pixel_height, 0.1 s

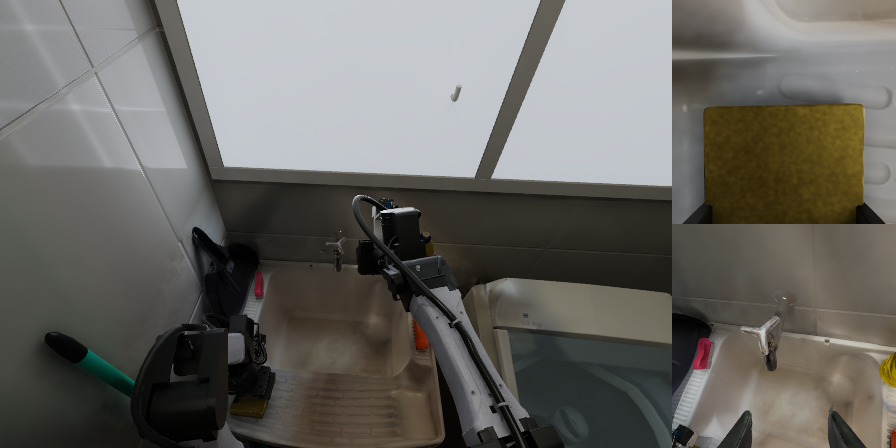R 76 564 473, -23 63 74, 97 18 16, 42. L -204 905 295, 3 100 0, 99 -3 -10, 71. Camera 1119, 0 71 70, 100 -1 0

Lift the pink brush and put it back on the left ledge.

R369251555500500500501 L252395215499496502494
